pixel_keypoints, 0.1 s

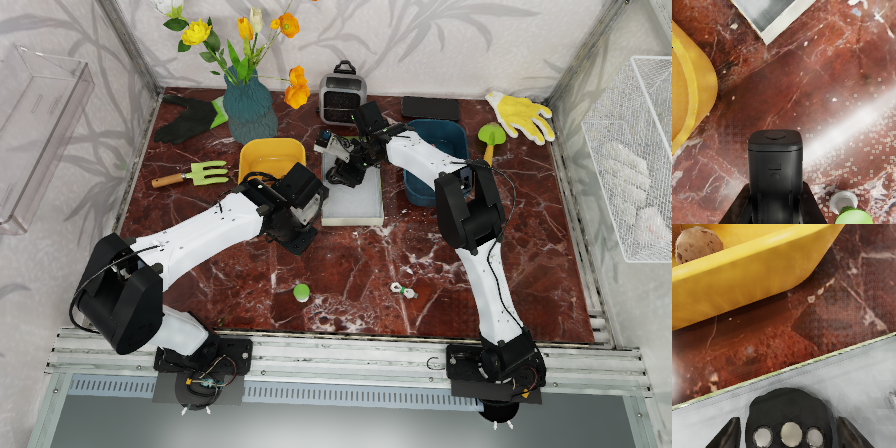R 0 -134 1038, -58 21 79, 30 -85 44, 55. L -82 32 878, 15 27 95, 79 55 -28, 24. Camera 891, 1 -45 -89

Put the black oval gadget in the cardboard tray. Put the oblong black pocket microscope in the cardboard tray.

R534379448499422455508391454 L455495501471521506464514498
